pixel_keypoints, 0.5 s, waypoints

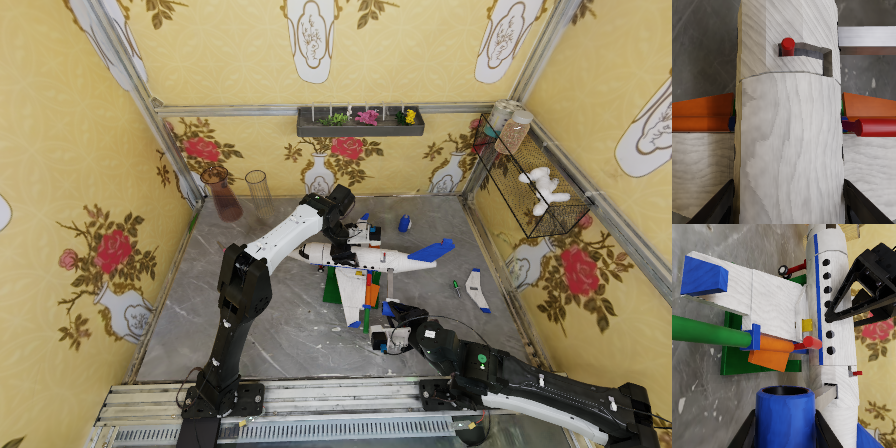R 149 230 723, -47 -33 82, 7 -94 -34, 36. L 61 93 826, 52 59 62, -13 77 -63, 68. Camera 849, 0 -64 -77

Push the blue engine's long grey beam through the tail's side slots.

R589672508554636504556616510 L500515508518565512520535501
